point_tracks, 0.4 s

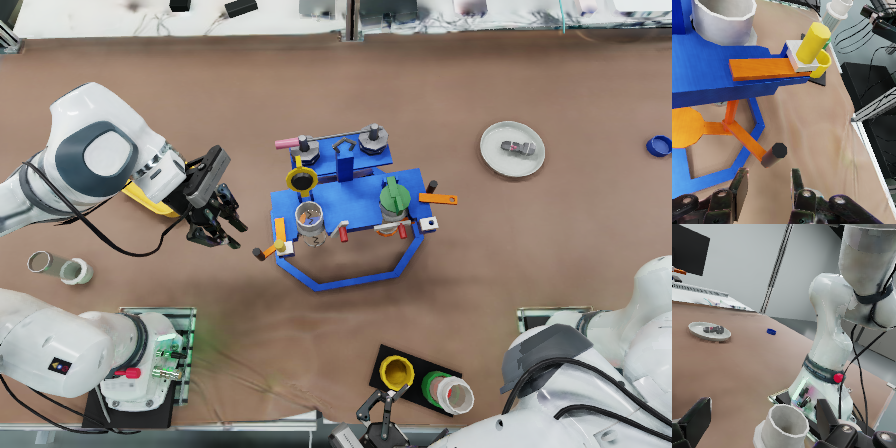R 160 323 620, 78 -53 34, 62 56 -55, 84. L -203 25 720, 53 60 60, -19 77 -61, 36. Camera 934, -2 -33 -94
0: (376.5, 459.5, 0.579)
1: (405.6, 384.0, 0.649)
2: (450.9, 434.3, 0.591)
10: (190.7, 198.6, 0.648)
11: (231.4, 247.6, 0.703)
12: (241.3, 225.9, 0.737)

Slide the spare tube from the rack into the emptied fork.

0: (365.0, 461.4, 0.642)
1: (399.6, 395.2, 0.699)
2: (434.0, 447.9, 0.656)
10: (190.8, 198.6, 0.648)
11: (231.5, 247.7, 0.703)
12: (241.4, 225.8, 0.737)
